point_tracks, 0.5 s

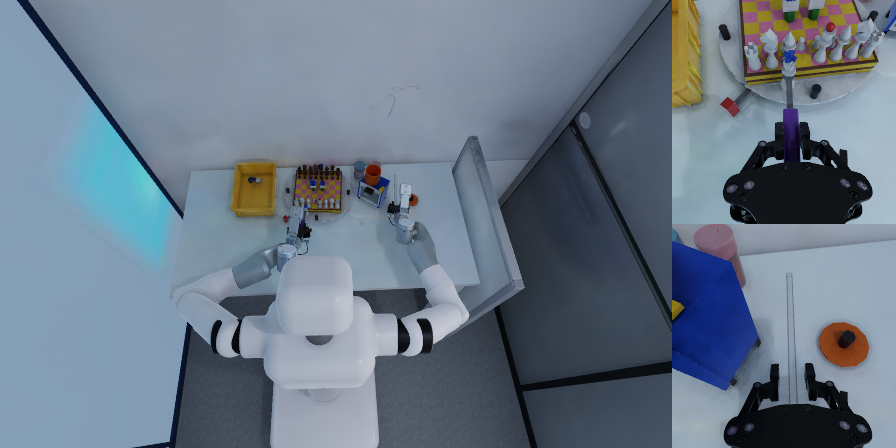R 259 -83 1514, 4 -44 89, 100 6 -1, 26. L -133 8 1385, 11 -43 90, 99 14 -6, 16. Camera 1339, 1 -47 -88
0: (400.3, 216.5, 1.406)
1: (391.4, 204.2, 1.514)
2: (402.2, 204.8, 1.513)
10: (295.1, 240.4, 1.277)
11: (306.3, 226.6, 1.384)
12: (297.2, 225.4, 1.386)

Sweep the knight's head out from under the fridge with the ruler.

0: (400.3, 216.5, 1.406)
1: (391.4, 204.2, 1.514)
2: (402.3, 204.8, 1.513)
10: (296.2, 243.5, 1.302)
11: (305.2, 229.4, 1.409)
12: (300.1, 228.7, 1.410)
